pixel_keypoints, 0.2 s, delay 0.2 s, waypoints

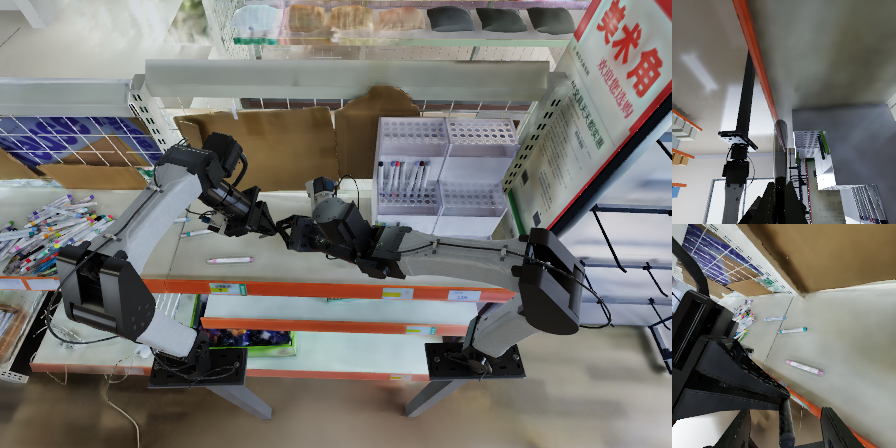R -98 6 784, -74 -20 64, 65 5 76, 48. L -140 14 806, 58 49 66, 11 -84 53, 7. Camera 888, -1 -54 -84

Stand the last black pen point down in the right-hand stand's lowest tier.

R495524499442502503464504497 L392466499437502497434514502
